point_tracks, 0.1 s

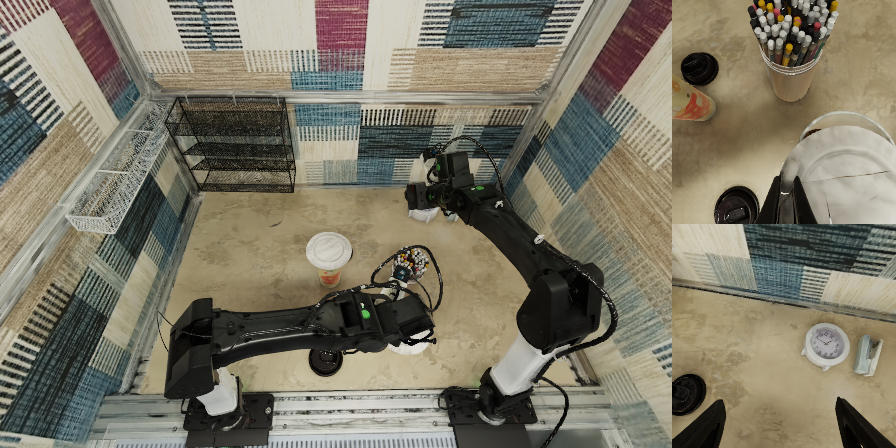R 236 -87 867, -16 -16 97, 98 -16 13, 82. L 113 199 710, 27 7 96, 88 38 -28, 10. Camera 872, 0 -62 -78
0: (443.1, 195.6, 0.750)
1: (404.3, 195.2, 0.860)
2: (439.1, 189.6, 0.873)
10: (378.7, 325.0, 0.595)
11: (392.3, 315.6, 0.706)
12: (380.0, 309.5, 0.715)

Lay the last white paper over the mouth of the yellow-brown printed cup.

0: (443.0, 195.7, 0.750)
1: (404.3, 195.2, 0.860)
2: (439.1, 189.7, 0.873)
10: (380.3, 323.2, 0.593)
11: (392.5, 311.7, 0.705)
12: (384.2, 307.8, 0.711)
